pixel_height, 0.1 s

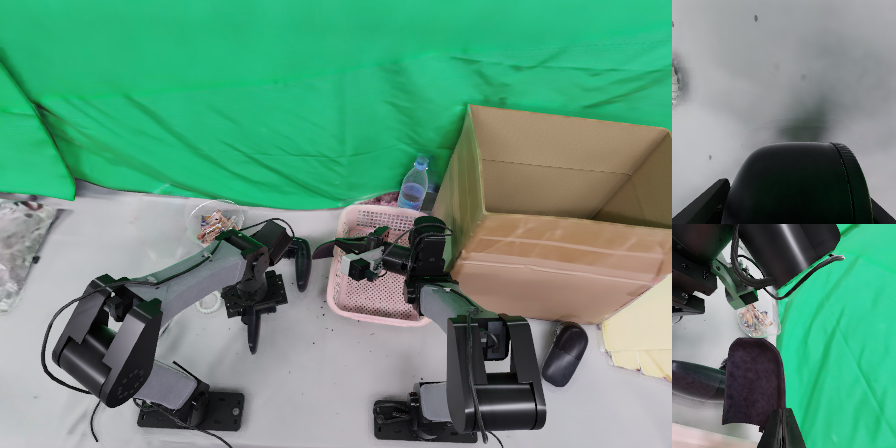R 28 700 414, -91 16 39, 12 -79 60, 3. L -152 825 325, -4 100 1, 96 3 29, 77. Camera 877, 2 84 55, 100 -2 0

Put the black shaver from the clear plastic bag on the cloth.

R337249176521487499497 L262302044507496499459
